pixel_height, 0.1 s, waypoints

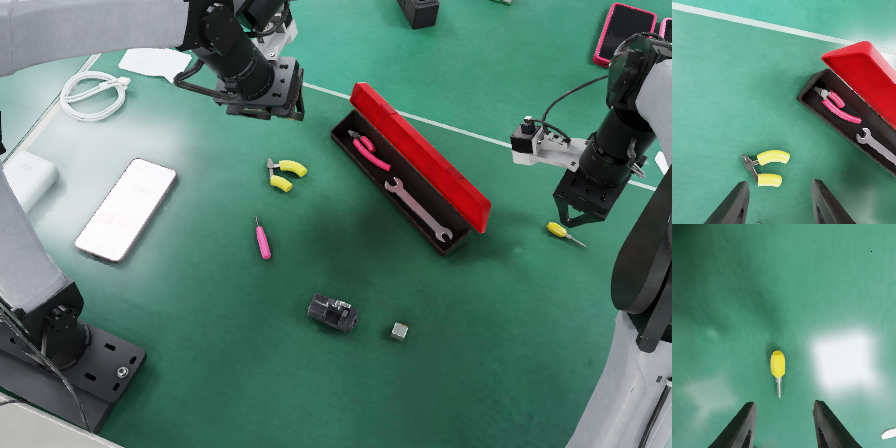R 334 634 403, 2 100 0, 59 -1 81, 42. L -65 584 524, 33 91 24, 92 -25 -28, 47. Camera 696, 1 86 51, 100 -2 0

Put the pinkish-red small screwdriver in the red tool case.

R573209062500500501501 L282112112499499500501
